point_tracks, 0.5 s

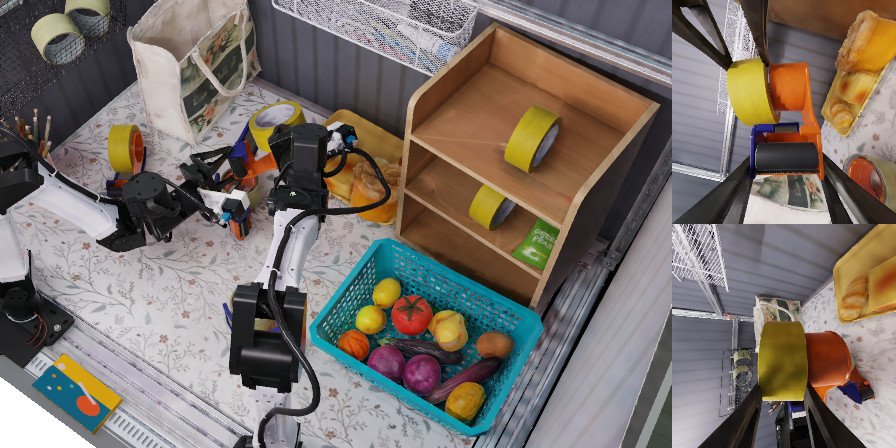R -92 -153 1315, -27 -53 80, 29 75 59, 42. L -195 -113 1376, 71 -60 37, 21 68 70, 60. Camera 1248, -1 -59 -81
0: (300.0, 170.4, 1.218)
1: (279.2, 124.8, 1.296)
2: (290.5, 152.9, 1.333)
10: (182.9, 201.5, 1.332)
11: (239.3, 179.4, 1.405)
12: (226.2, 148.0, 1.348)

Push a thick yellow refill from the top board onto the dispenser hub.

0: (305.1, 182.3, 1.228)
1: (286.0, 139.5, 1.308)
2: (289.0, 148.0, 1.322)
10: (183.1, 201.4, 1.331)
11: (235.7, 170.5, 1.388)
12: (228.9, 155.2, 1.360)
